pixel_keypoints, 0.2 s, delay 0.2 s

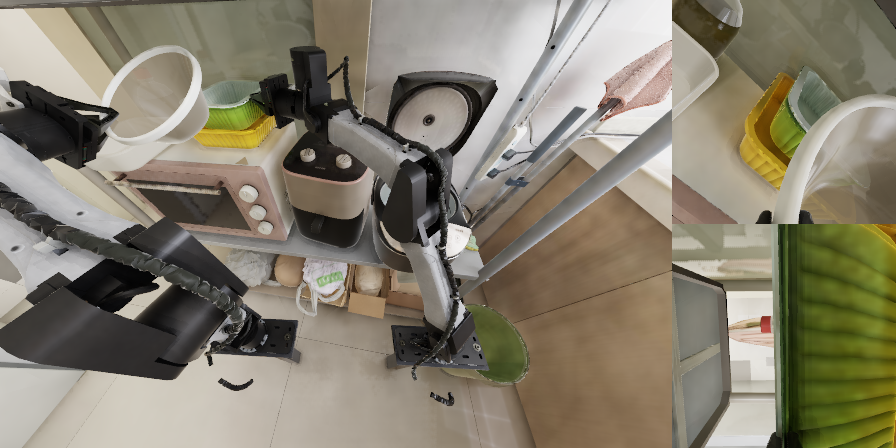R -203 -318 474, -88 -35 32, 1 65 76, 4. L -396 -186 327, 5 -66 75, 69 -52 -50, 14. Camera 557, -3 -65 -76

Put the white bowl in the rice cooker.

R458337532420321539423331526 L184374500275334511274347490
